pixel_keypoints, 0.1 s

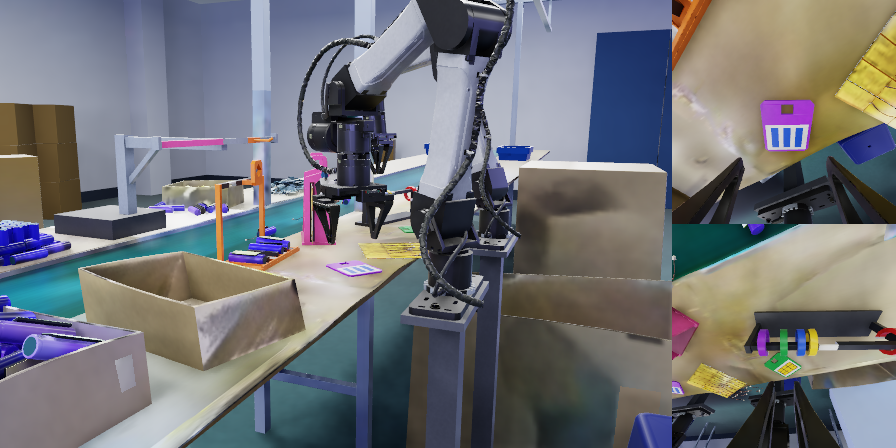R 107 -138 1444, 9 99 9, 64 -13 75, 20. L 30 19 997, 0 98 18, 86 -9 50, 86. Camera 258, 0 -98 -18

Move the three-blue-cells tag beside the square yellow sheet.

R538348500538420502546418498 L518433508541528512488538510
